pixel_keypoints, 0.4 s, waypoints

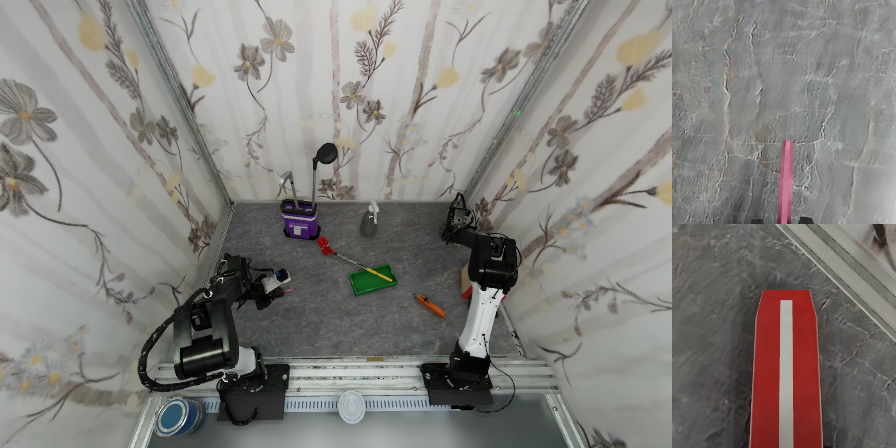R 514 45 1096, 41 4 91, 79 48 -38, 27. L -201 244 884, 57 27 78, 40 74 -54, 14. Camera 897, 1 -63 -78

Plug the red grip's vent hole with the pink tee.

R609502454604493454608497467 L432584502458586517455579506
